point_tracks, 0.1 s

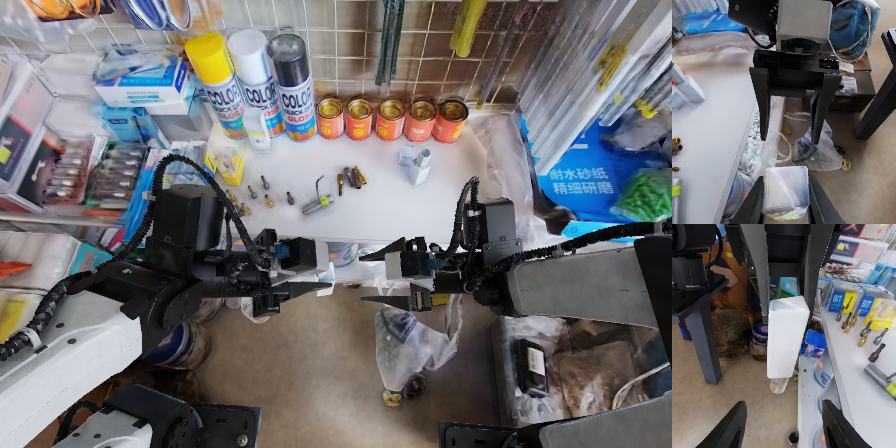R 48 82 512, -96 10 25, -3 -96 27, 55. L -20 69 469, 88 7 47, 10 94 -33, 28. Camera 549, -3 -46 -89
0: (452.0, 273.4, 0.482)
1: (369.6, 303.9, 0.502)
2: (367.0, 253.7, 0.522)
10: (232.5, 273.6, 0.413)
11: (323.1, 291.6, 0.462)
12: (320.1, 257.0, 0.477)

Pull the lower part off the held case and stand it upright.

0: (451.2, 277.8, 0.482)
1: (369.0, 309.8, 0.497)
2: (365.6, 259.7, 0.521)
10: (233.2, 277.7, 0.408)
11: (325.6, 287.1, 0.455)
12: (324.9, 272.3, 0.461)
